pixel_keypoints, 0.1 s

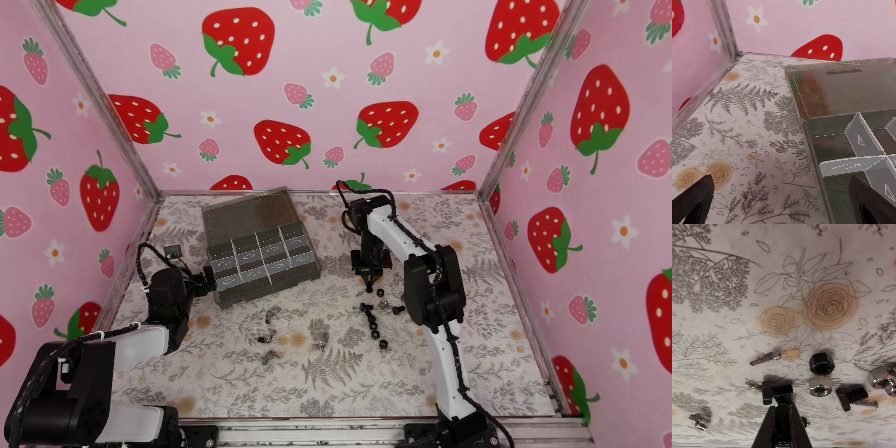R 90 155 940, 0 78 62, 100 -2 3, 11. L -389 118 917, -21 -45 87, 98 -15 15, 95. Camera 892, 0 -63 -78

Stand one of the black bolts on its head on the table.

R540520467530554497537554498 L346609500
